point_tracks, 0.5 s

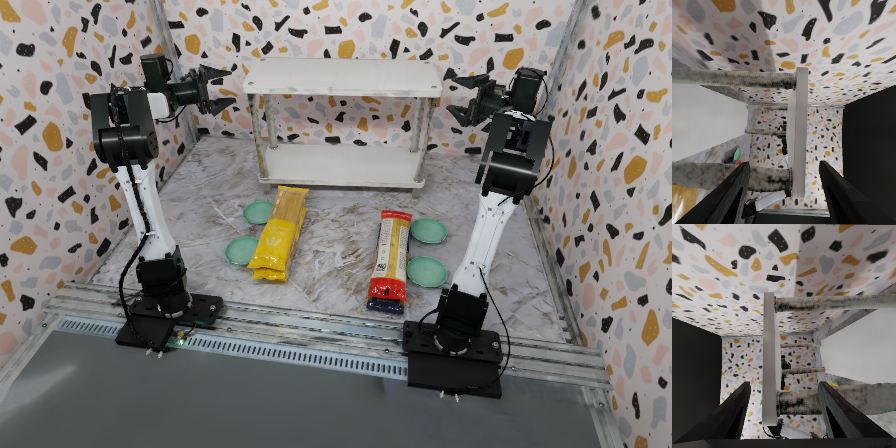R 301 -332 1023, -71 -45 54, 0 77 64, 70. L -284 -364 1064, 90 -27 34, 0 -78 -62, 69. Camera 770, 0 -74 -68
0: (497.5, 108.1, 0.958)
1: (457.3, 76.7, 0.994)
2: (450.7, 111.0, 1.052)
10: (182.9, 94.5, 1.023)
11: (226.6, 70.1, 1.037)
12: (232.1, 103.6, 1.092)

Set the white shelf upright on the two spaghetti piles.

0: (499.6, 102.4, 0.948)
1: (458.4, 70.0, 0.977)
2: (451.3, 104.7, 1.038)
10: (180.5, 87.8, 1.010)
11: (224.6, 62.4, 1.015)
12: (230.9, 96.4, 1.076)
